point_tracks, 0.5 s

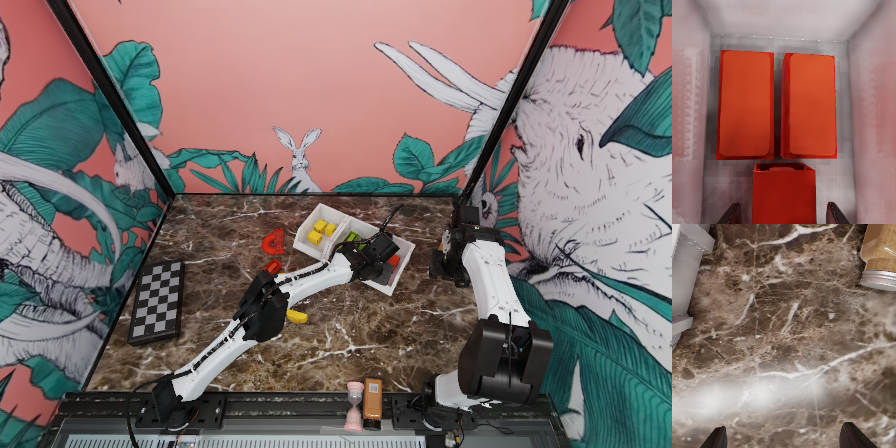R 288 137 826, 4 44 90, 98 14 -11, 55. L 139 148 973, 35 20 91, 86 32 -40, 41. Camera 887, 1 -63 -77
0: (457.1, 260.0, 0.718)
1: (428.9, 272.6, 0.830)
2: (457.3, 277.1, 0.822)
10: (370.5, 268.2, 0.863)
11: (388.8, 274.6, 0.961)
12: (371.3, 267.3, 0.985)

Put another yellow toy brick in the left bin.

0: (457.1, 260.0, 0.718)
1: (428.9, 272.6, 0.830)
2: (457.4, 277.0, 0.822)
10: (369.0, 257.3, 0.815)
11: (392.8, 263.3, 0.908)
12: (370.7, 254.8, 0.939)
